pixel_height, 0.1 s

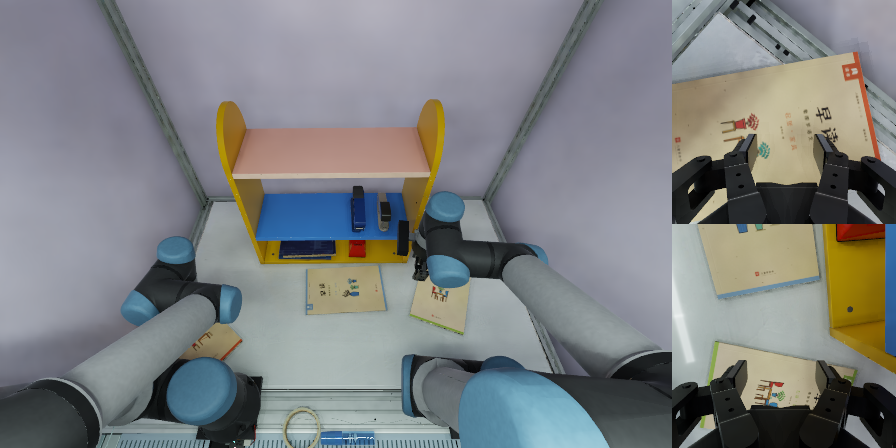R 229 755 469, 0 99 11, 14 -11 98, 62. L -437 834 344, -24 96 -17, -63 -2 78, 50. Camera 898, -1 77 64, 100 1 0

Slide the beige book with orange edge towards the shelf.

R417266144500500500501 L157348060492479505499
